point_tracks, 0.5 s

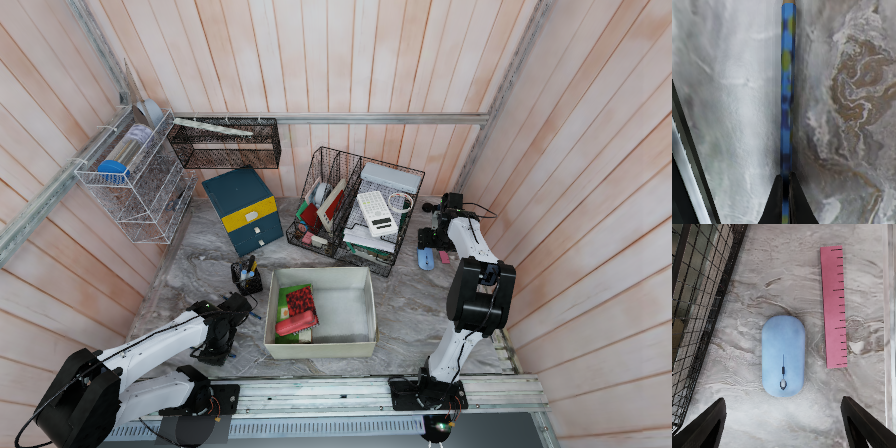R 327 73 950, 4 33 94, 100 7 -7, 84. L -338 374 820, -25 63 74, 19 -72 67, 6. Camera 886, 0 -63 -77
0: (444.2, 235.2, 0.836)
1: (417.2, 244.3, 0.953)
2: (448.5, 246.6, 0.946)
10: (217.6, 338.8, 0.731)
11: (222.2, 347.6, 0.829)
12: (218.0, 356.8, 0.811)

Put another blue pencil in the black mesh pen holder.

0: (444.2, 235.2, 0.836)
1: (417.0, 244.4, 0.953)
2: (448.6, 246.6, 0.946)
10: (208.9, 325.7, 0.692)
11: (217.5, 337.1, 0.790)
12: (214.2, 344.3, 0.777)
